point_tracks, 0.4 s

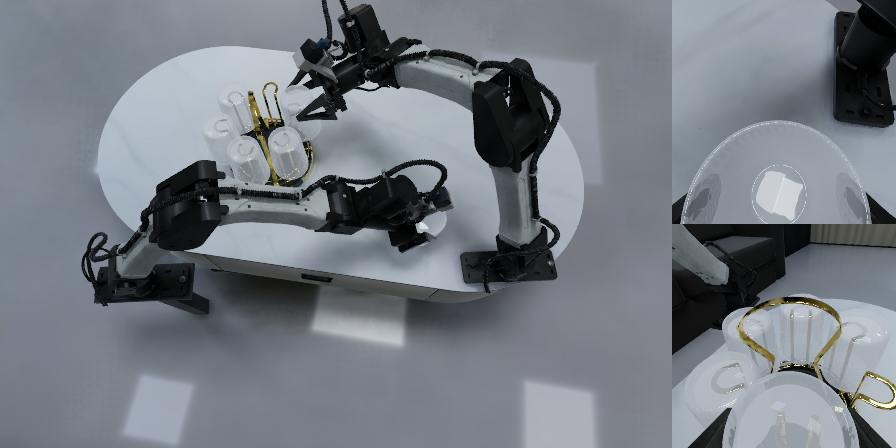R -80 -246 796, -89 42 15, -34 -86 38, 69. L 189 -5 829, 77 9 63, 18 92 -35, 77. Camera 854, -2 -35 -94
0: (349.7, 74.4, 0.777)
1: (303.4, 119.5, 0.779)
2: (290.2, 87.0, 0.813)
10: (386.0, 215.8, 0.753)
11: (431.5, 242.9, 0.812)
12: (419.5, 201.0, 0.846)

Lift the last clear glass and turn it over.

0: (347.3, 83.7, 0.804)
1: (301.3, 125.3, 0.810)
2: (289.9, 94.7, 0.837)
10: (359.7, 196.4, 0.686)
11: (416.8, 224.2, 0.732)
12: (400.7, 186.7, 0.777)
